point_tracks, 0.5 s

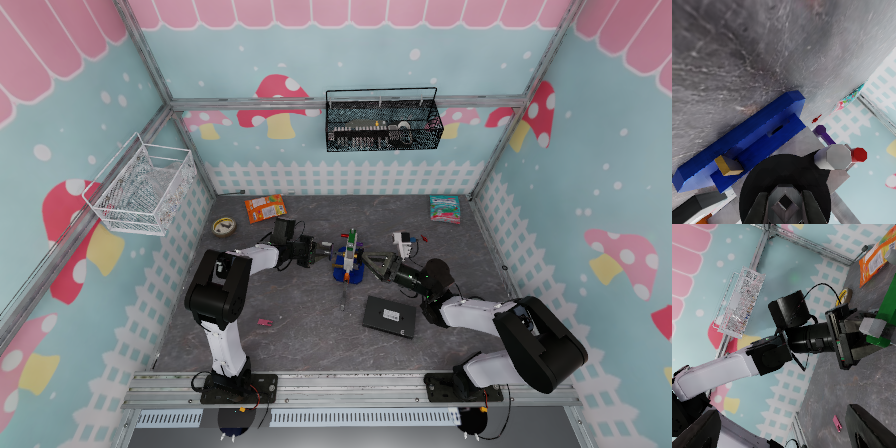R 86 97 770, -90 -39 21, 9 30 95, 78. L -39 97 954, 77 10 63, 13 -99 0, 20. Camera 876, 0 -63 -78
0: (407.6, 277.0, 0.744)
1: (366.9, 255.2, 0.723)
2: (366.5, 261.6, 0.816)
10: (294.8, 250.5, 0.879)
11: (325.6, 246.3, 0.954)
12: (324.1, 257.6, 0.954)

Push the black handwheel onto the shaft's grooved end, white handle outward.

0: (407.6, 276.9, 0.744)
1: (366.8, 255.1, 0.723)
2: (366.5, 261.6, 0.817)
10: (295.8, 250.0, 0.879)
11: (326.5, 248.1, 0.953)
12: (325.5, 255.8, 0.952)
